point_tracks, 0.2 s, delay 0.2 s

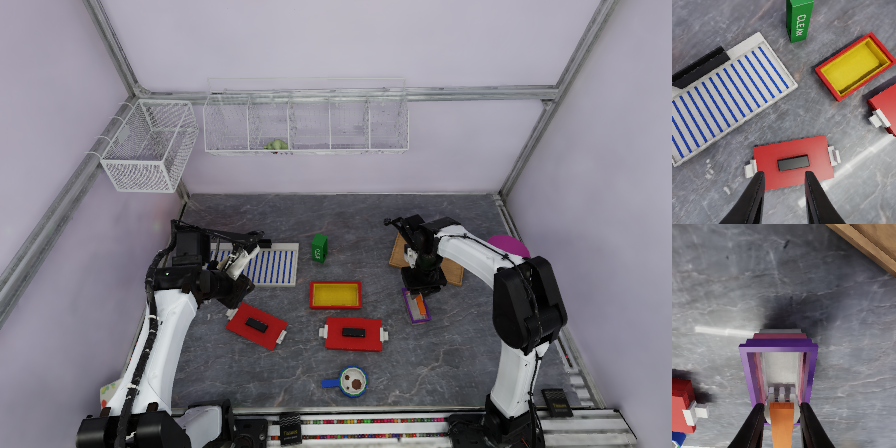R 221 190 916, 0 71 71, 99 -11 11, 25. L -214 141 798, 31 16 94, 82 45 -35, 30. Camera 894, 1 -64 -77
0: (426.5, 267.1, 0.831)
1: (410.1, 295.6, 0.913)
2: (426.0, 293.4, 0.918)
10: (211.3, 284.5, 0.685)
11: (252.7, 289.5, 0.789)
12: (237.2, 278.7, 0.806)

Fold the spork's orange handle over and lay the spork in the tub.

0: (423.7, 270.3, 0.849)
1: (411.6, 296.3, 0.935)
2: (418.6, 295.4, 0.938)
10: (211.3, 284.5, 0.685)
11: (252.6, 289.5, 0.789)
12: (237.2, 278.7, 0.806)
